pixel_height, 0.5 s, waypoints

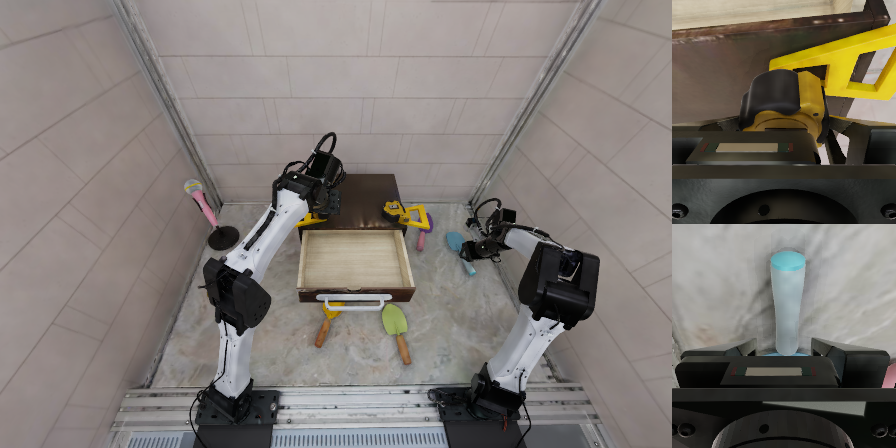R 491 768 500, -6 93 35, -99 -1 -14, 50. L -39 545 538, 6 79 62, -100 0 10, 68. Camera 811, 0 77 64, 100 0 0

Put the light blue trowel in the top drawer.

R466258021500500499499 L323207254497500500459
